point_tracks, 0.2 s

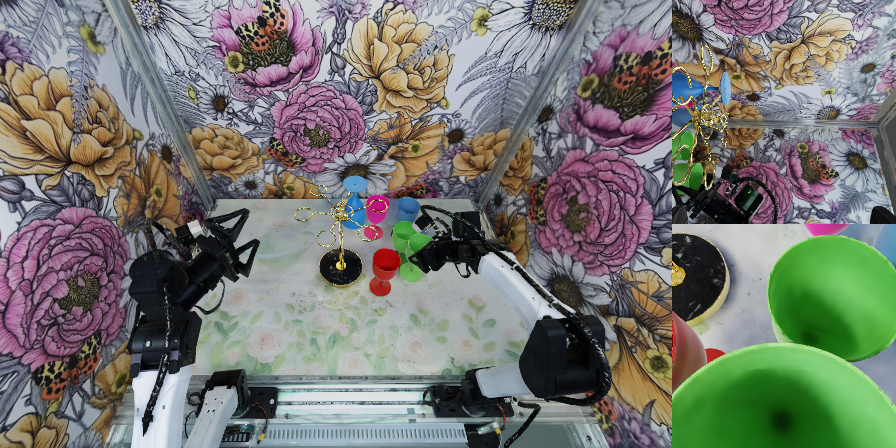R 256 84 859, -42 9 90, 76 -51 40, 79. L -176 13 572, 52 -65 56, 1 -65 -76, 93. Camera 878, 0 -65 -76
0: (451.8, 251.6, 0.750)
1: (409.9, 261.0, 0.839)
2: (430.9, 242.9, 0.879)
10: (202.0, 275.0, 0.505)
11: (242.1, 211.4, 0.529)
12: (254.4, 247.0, 0.615)

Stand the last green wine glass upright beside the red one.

0: (451.6, 256.1, 0.755)
1: (414.6, 263.1, 0.851)
2: (426.8, 252.6, 0.876)
10: (202.0, 275.0, 0.505)
11: (242.0, 211.3, 0.529)
12: (254.4, 247.1, 0.615)
